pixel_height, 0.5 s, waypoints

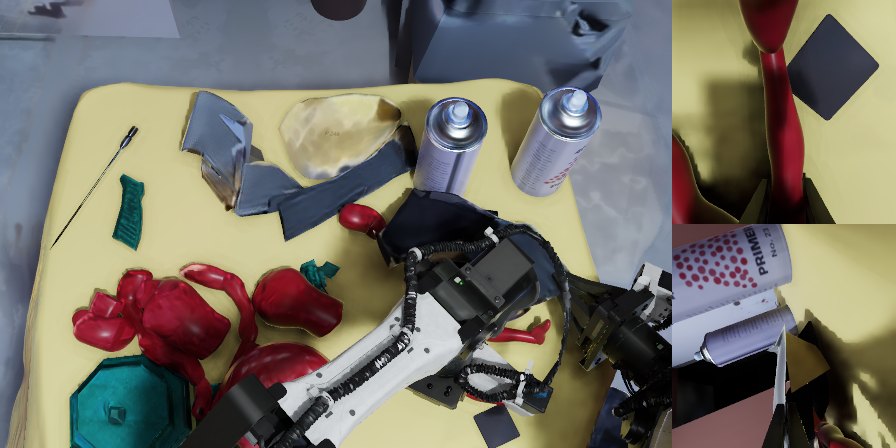R 260 897 282, -59 22 77, -10 93 -35, 3. L 128 936 180, 14 99 -10, -45 -2 -89, 23. Camera 953, 0 93 37, 100 0 0

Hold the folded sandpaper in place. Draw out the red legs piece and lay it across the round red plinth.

R567273073510497494497 L439395107501493499485
